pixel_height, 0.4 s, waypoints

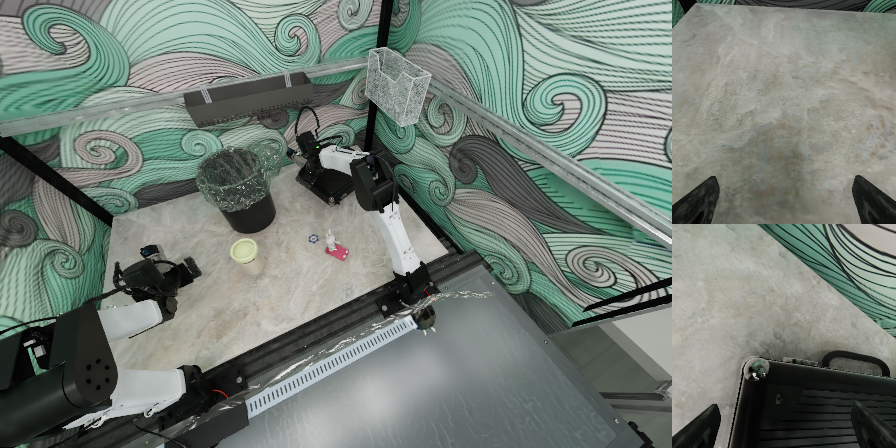R -110 651 733, -25 80 55, 54 -36 76, 96. L -506 666 311, -39 56 73, 87 -4 49, 96. Camera 720, 0 81 59, 100 0 0

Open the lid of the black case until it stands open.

R310169060500501499500
